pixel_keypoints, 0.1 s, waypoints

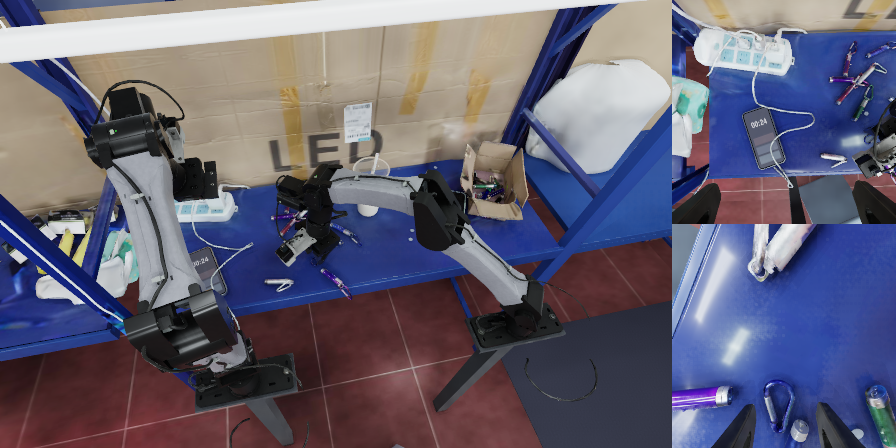R -55 80 943, -11 70 70, -67 -58 47, 44. L -282 -60 692, -7 16 98, 99 -14 9, 92. Camera 815, -1 -62 -79

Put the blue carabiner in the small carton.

R483505507487562509472543505
